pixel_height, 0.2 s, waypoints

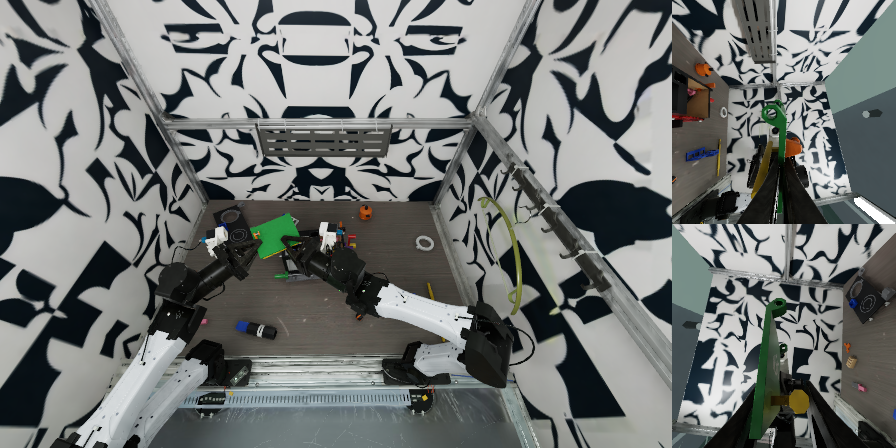R -119 534 369, -83 -5 55, 2 99 12, 41. L -194 526 361, 75 -14 65, -5 -99 -15, 6. Camera 891, 1 77 63, 100 -1 0

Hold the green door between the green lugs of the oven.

R287243361499499504499 L257244365500500500494
